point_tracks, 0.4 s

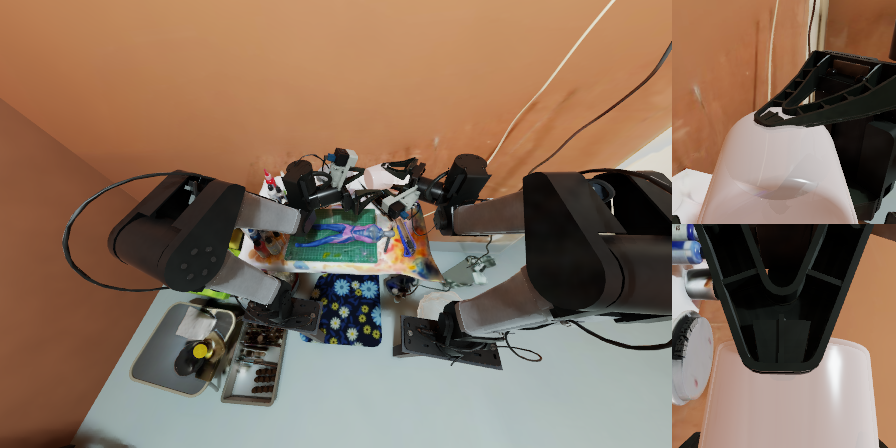R 130 -128 514, -83 -39 39, -9 -60 -80, 66. L 88 -112 508, 95 -29 12, 31 74 -60, 92. Camera 548, -9 -59 -80
0: (429.9, 191.2, 0.467)
1: (382.6, 188.6, 0.548)
2: (386.3, 163.0, 0.479)
10: (326.1, 194.6, 0.493)
11: (378.3, 195.9, 0.474)
12: (360.9, 170.2, 0.541)

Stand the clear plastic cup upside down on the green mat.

0: (429.8, 191.3, 0.467)
1: (382.7, 187.9, 0.546)
2: (386.1, 164.0, 0.482)
10: (330.3, 191.7, 0.493)
11: (382.1, 191.9, 0.476)
12: (364.8, 167.7, 0.540)
